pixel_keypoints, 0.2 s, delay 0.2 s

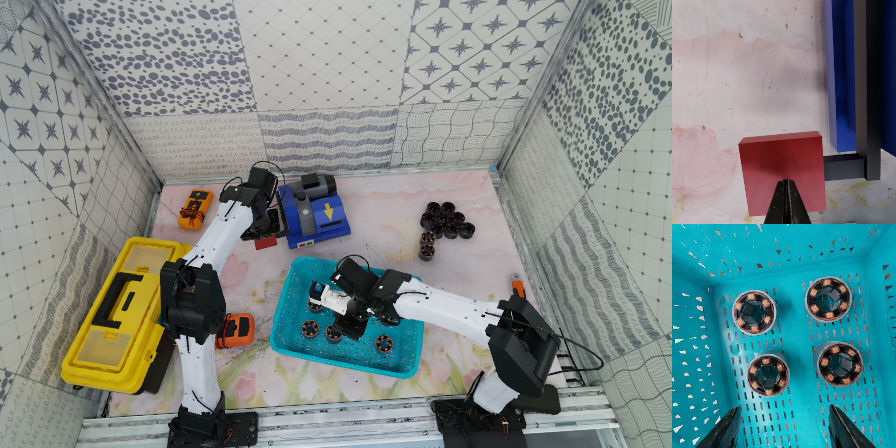R 17 232 927, -36 45 82, 35 -75 56, 61. L -200 24 1047, -5 29 95, 98 -16 10, 2. Camera 995, -1 -56 -83

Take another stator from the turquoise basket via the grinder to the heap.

R520630506494674501506626506 L422493500431512500425514500
